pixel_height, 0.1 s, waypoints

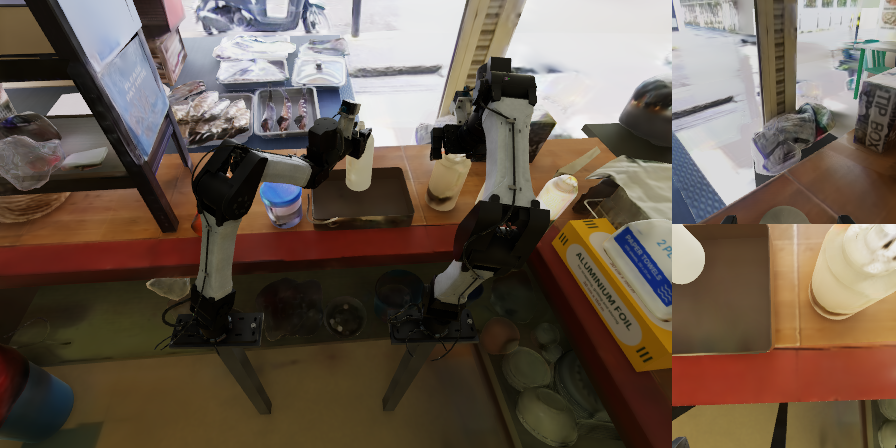R 278 493 627, -4 89 45, 100 3 4, 95. L 80 549 818, 58 3 81, 81 1 -58, 46. Camera 796, 1 76 65, 100 -1 0

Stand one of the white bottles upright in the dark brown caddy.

R453156303 L360139206498498504456
